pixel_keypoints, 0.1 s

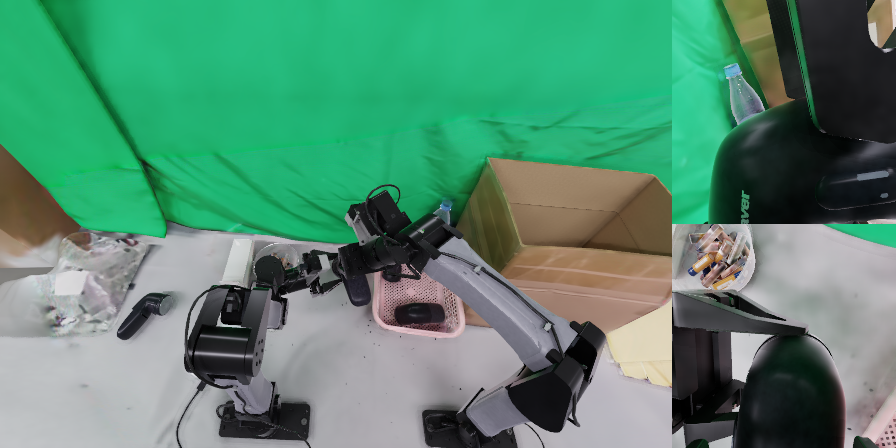R 40 88 676, -40 27 87, 88 -15 45, 67. L 13 109 740, 96 -23 19, 28 89 -35, 59. Camera 817, 1 -63 -78

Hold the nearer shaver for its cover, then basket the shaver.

R552552465507583463542569469 L458580503508574516498538510
